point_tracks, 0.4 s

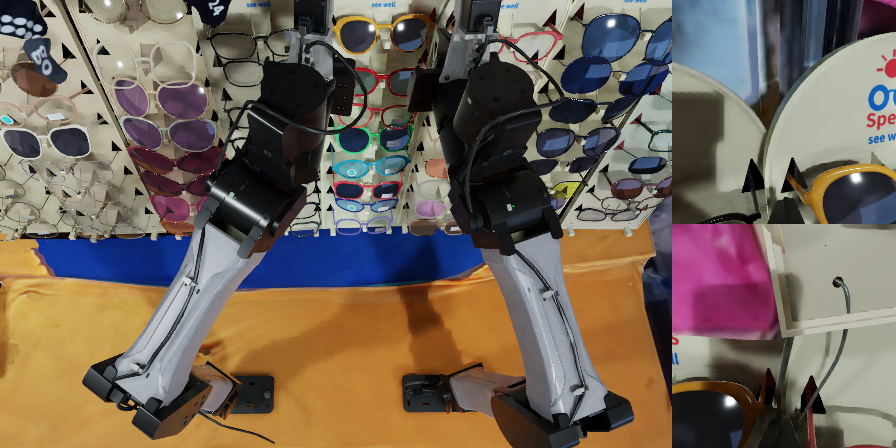R 133 -235 526, -8 -90 42, 100 -7 5, 0. L -17 -229 508, 15 -90 40, 99 16 -2, 0. Camera 903, 2 -33 -94
0: (460.3, 114.1, 0.476)
1: (432.8, 39.6, 0.526)
2: (448.3, 38.9, 0.527)
10: (304.3, 115.2, 0.460)
11: (330.4, 38.3, 0.508)
12: (314.3, 35.8, 0.509)

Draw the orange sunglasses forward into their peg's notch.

0: (460.3, 107.0, 0.474)
1: (433.3, 30.3, 0.521)
2: (448.9, 29.7, 0.522)
10: (306.5, 109.9, 0.466)
11: (331.9, 32.6, 0.511)
12: (315.9, 30.2, 0.512)
